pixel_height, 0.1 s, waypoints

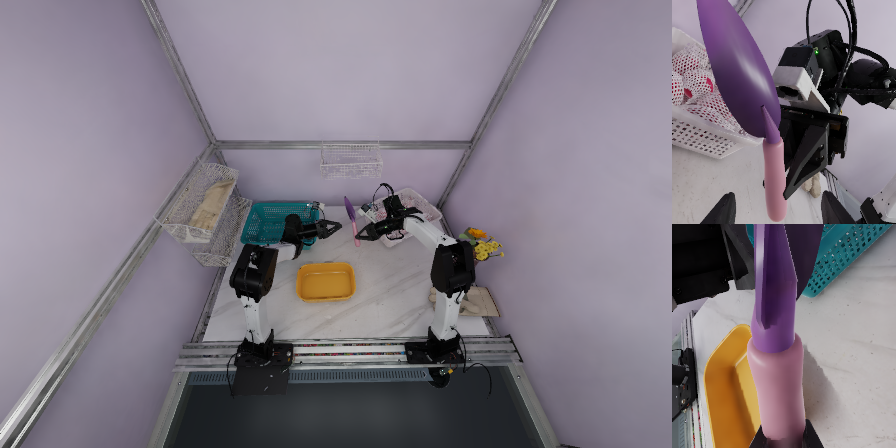R 100 709 526, -85 53 0, 38 60 71, 19. L 9 667 548, 98 -3 22, 14 -67 -73, 52. Camera 891, 0 77 64, 100 0 0

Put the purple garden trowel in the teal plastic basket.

R356234191504496507488 L337225224500500500499
